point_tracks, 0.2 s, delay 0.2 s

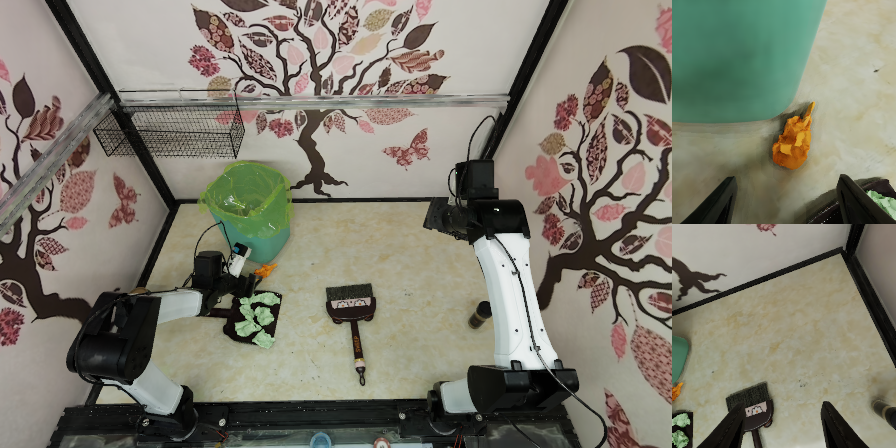R 244 -10 732, -1 0 100, 95 31 1, 56. L -271 158 974, 34 -9 94, 89 34 -30, 72. Camera 901, 0 -65 -76
0: (461.7, 218.8, 0.612)
1: (425.3, 214.6, 0.732)
2: (456.1, 224.6, 0.733)
10: (222.0, 285.2, 0.862)
11: (260.7, 280.6, 0.960)
12: (236.5, 269.2, 0.988)

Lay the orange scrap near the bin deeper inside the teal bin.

0: (461.5, 218.8, 0.613)
1: (425.2, 214.5, 0.732)
2: (456.1, 224.5, 0.733)
10: (223.3, 284.7, 0.857)
11: (263.0, 278.6, 0.952)
12: (239.5, 266.0, 0.981)
